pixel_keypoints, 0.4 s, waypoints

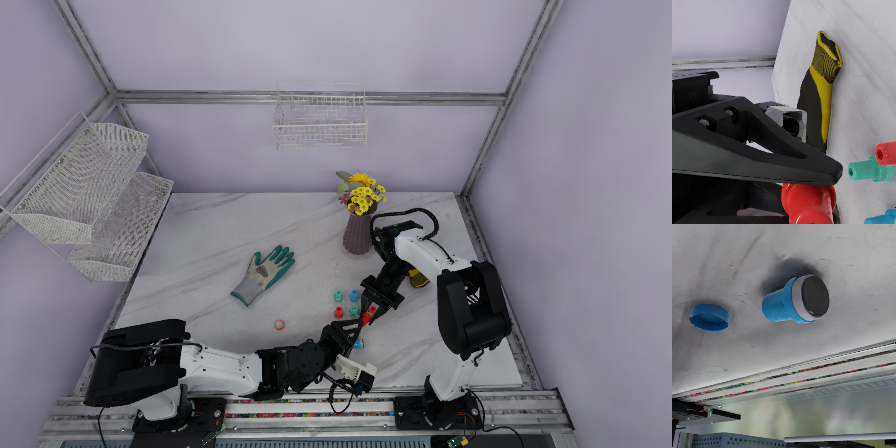R 80 233 782, -42 86 30, 79 51 -35, 25. L 49 247 737, 73 -34 60, -18 74 65, 39. Camera 866, 1 -64 -77

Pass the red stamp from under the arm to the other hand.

R554581500528634495535641506 L490691533523661534530639530
